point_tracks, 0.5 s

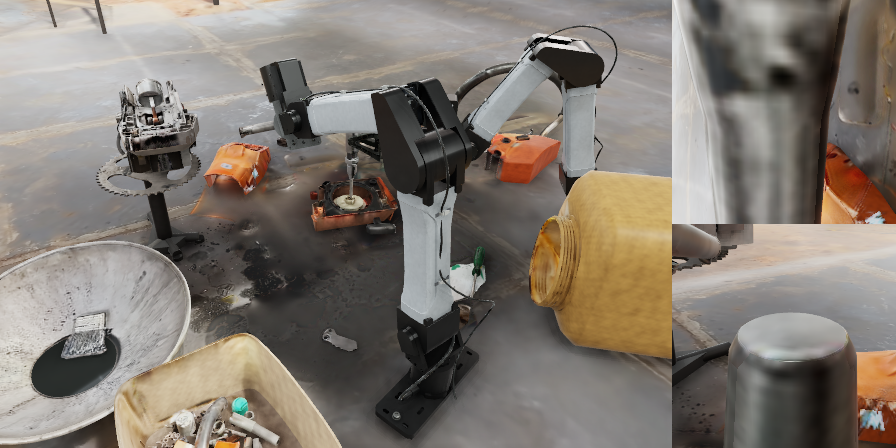R 39 -187 1106, -99 -6 11, 12 -59 80, 31. L -61 -214 1034, 8 -23 97, 19 96 22, 21. Camera 681, 1 -82 -58
0: (409.6, 140.1, 1.092)
1: (352.8, 143.4, 1.085)
2: (355.1, 132.6, 1.126)
10: (296.8, 121.2, 0.918)
11: (307.8, 129.1, 1.039)
12: (303.7, 108.8, 1.030)

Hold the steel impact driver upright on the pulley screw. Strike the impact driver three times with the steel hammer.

0: (415.9, 116.4, 1.062)
1: (358.7, 123.6, 1.078)
2: (359.7, 119.8, 1.094)
10: (294.4, 108.0, 0.858)
11: (299.5, 126.1, 0.978)
12: (297.0, 116.0, 0.977)
